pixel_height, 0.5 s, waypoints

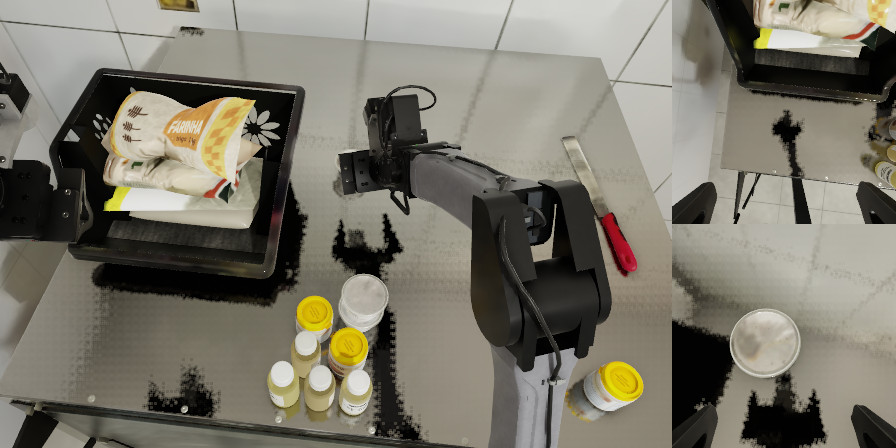R 94 621 565, -14 75 65, 98 0 22, 90. L -285 394 280, -2 90 44, 100 1 2, 92. Camera 702, 4 81 58, 100 -5 0

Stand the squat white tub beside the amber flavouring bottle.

R364168075500496499501 L036216308
